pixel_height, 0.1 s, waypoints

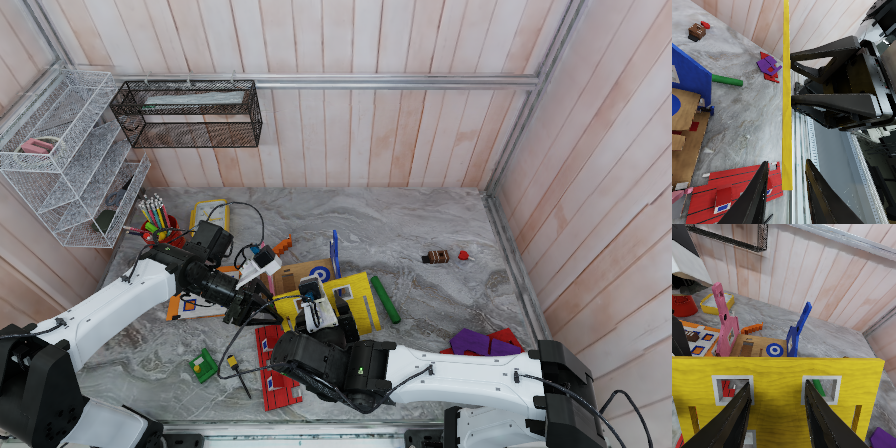R -23 642 336, -11 34 93, 96 -20 19, 50. L -118 670 326, 87 44 -23, 6 -55 -83, 38. Camera 877, 0 77 64, 100 0 0

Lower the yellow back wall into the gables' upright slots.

R323302234500500500489 L276314207500500500462
